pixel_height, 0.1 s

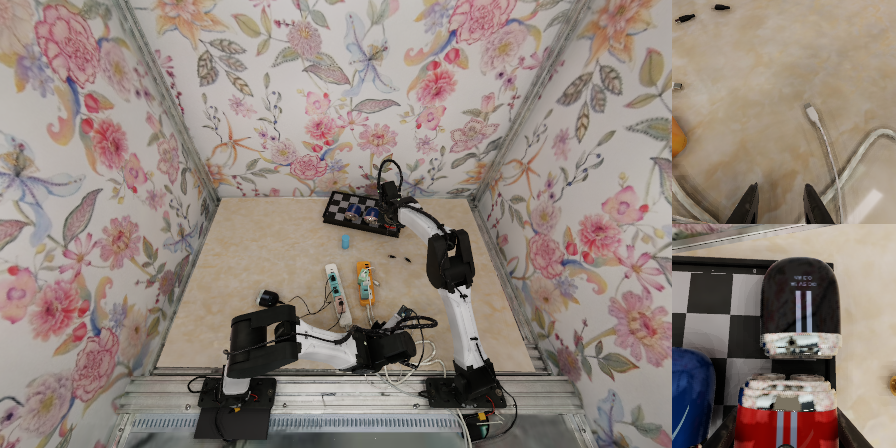R 211 825 712, 16 83 54, 97 -3 -25, 57. L 166 833 290, 47 65 60, 77 3 -64, 30. Camera 890, -1 77 64, 100 1 0

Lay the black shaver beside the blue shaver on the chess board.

R391220061502499502489 L372330090495527507501
